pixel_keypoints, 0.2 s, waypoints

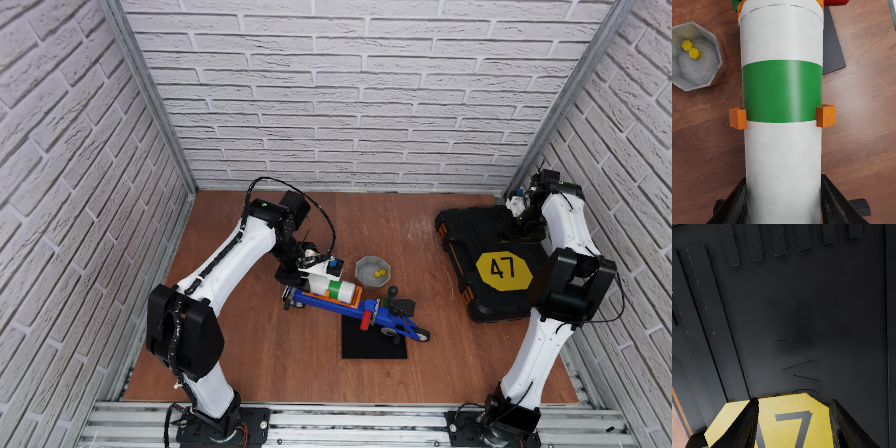R 501 45 958, 0 45 89, 100 8 -4, 50. L -64 136 807, 34 63 70, -31 78 -55, 47. Camera 891, 2 -63 -78

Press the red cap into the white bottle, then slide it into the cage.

R694494500659522500686525500 L454544496475590514478579483
